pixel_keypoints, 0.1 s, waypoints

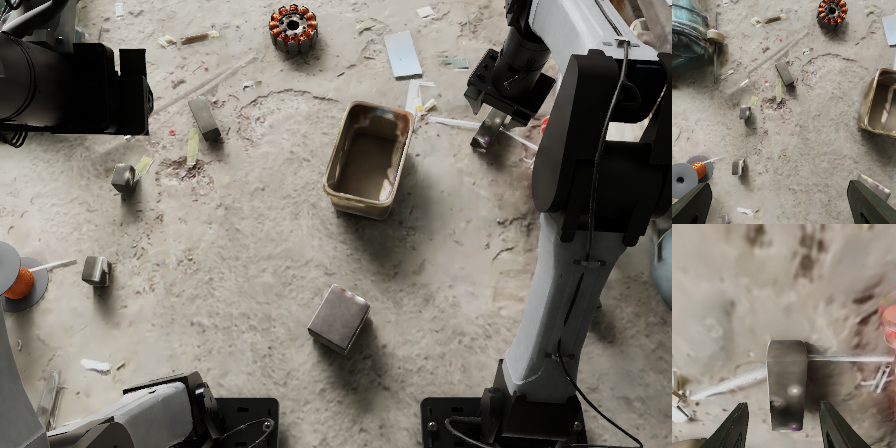R 239 -162 788, 1 37 93, 84 50 -21, 50. L -220 -113 479, 1 -12 99, 100 0 -1, 92. Camera 724, -1 -36 -93

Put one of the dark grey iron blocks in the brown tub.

R681270510638330508676360509 L181288500
